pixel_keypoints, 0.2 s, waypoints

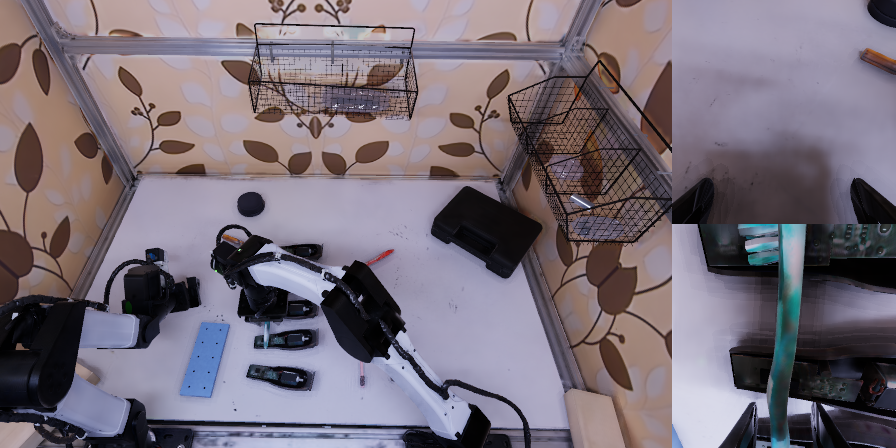R -153 220 907, 2 65 76, 100 -2 0, 34. L -385 151 956, -6 -18 98, 99 -16 4, 93. Camera 862, 0 -64 -77

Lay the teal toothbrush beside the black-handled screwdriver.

R424600492422641493442640494
